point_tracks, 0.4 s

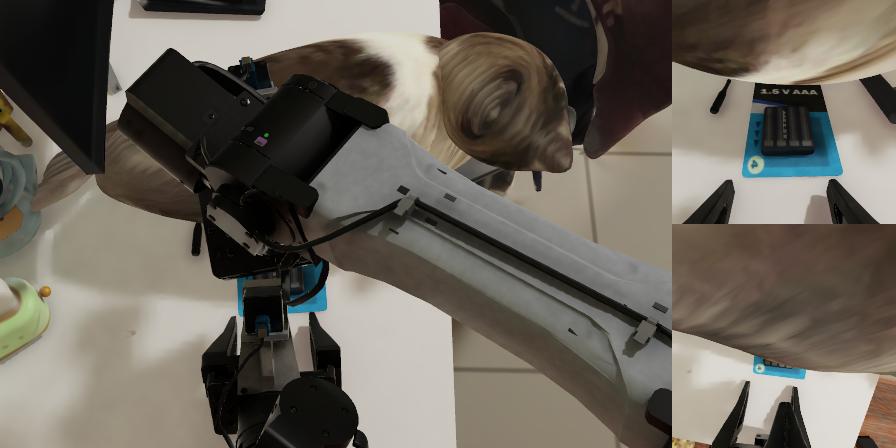R -45 8 646, -6 13 99, 98 -18 9, 0. L -57 94 728, -7 -61 79, 100 -5 5, 68. Camera 727, 0 -38 -92
0: (278.2, 212.0, 0.528)
1: (267.2, 235.9, 0.646)
2: (291.8, 231.3, 0.647)
10: (274.3, 437.9, 0.634)
11: (321.9, 325.8, 0.730)
12: (224.3, 331.4, 0.726)

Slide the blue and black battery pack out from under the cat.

0: (272.7, 213.4, 0.531)
1: (265.3, 234.8, 0.649)
2: (289.8, 230.4, 0.651)
10: (276.6, 431.2, 0.634)
11: (324.1, 317.7, 0.728)
12: (226.5, 323.5, 0.725)
